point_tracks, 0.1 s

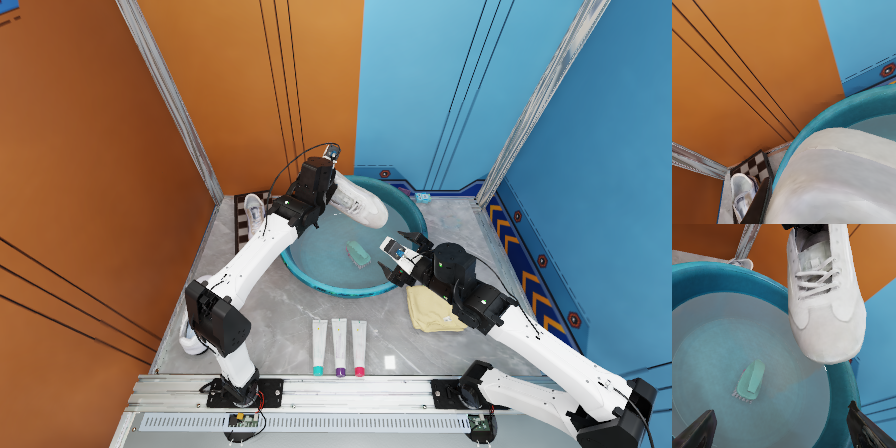R 145 66 711, -54 -40 74, 57 -82 -3, 91. L -55 -139 780, -2 -51 86, 88 41 26, 15. Camera 882, 0 -64 -77
0: (428.9, 274.4, 0.622)
1: (379.8, 266.9, 0.712)
2: (404.5, 231.8, 0.709)
10: (314.4, 192.7, 0.678)
11: (321.9, 177.8, 0.785)
12: (311.0, 172.3, 0.776)

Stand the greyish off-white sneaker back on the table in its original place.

0: (431.1, 270.6, 0.620)
1: (380.9, 262.4, 0.709)
2: (402.9, 223.9, 0.686)
10: (331.2, 204.1, 0.680)
11: (327.1, 186.6, 0.785)
12: (320.7, 184.3, 0.778)
